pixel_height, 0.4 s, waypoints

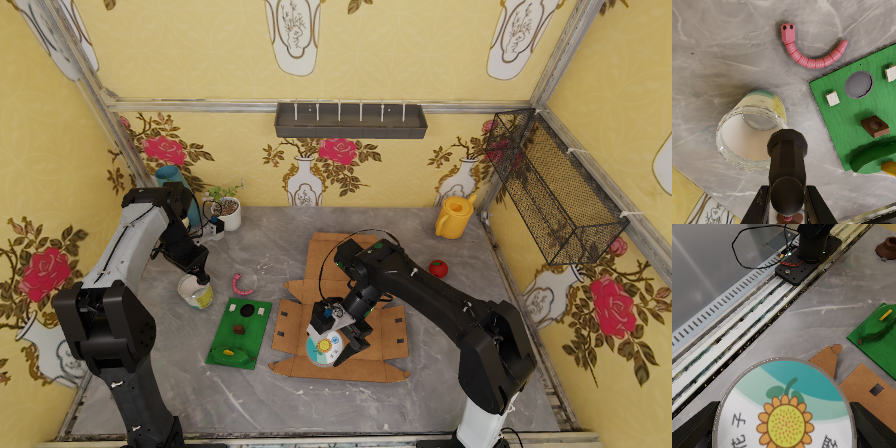R -13 667 251, -57 64 -51, -66 0 75, 80. L -342 681 443, 3 100 1, 84 -2 -54, 20. Camera 845, 1 75 66, 100 -1 0

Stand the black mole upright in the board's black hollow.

R326345178499500501460 L218277148500502500496
